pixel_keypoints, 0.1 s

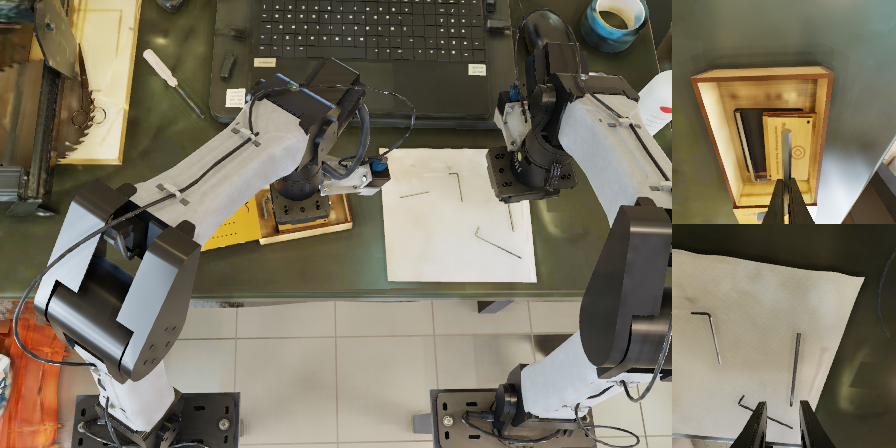R 242 -43 857, -3 33 94, 99 -13 8, 25. L -51 -26 833, -5 32 95, 18 94 -31, 5. Camera 823, 3 -31 -95

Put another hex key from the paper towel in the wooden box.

R707399497664456498692452497 L463422500466486500464466499
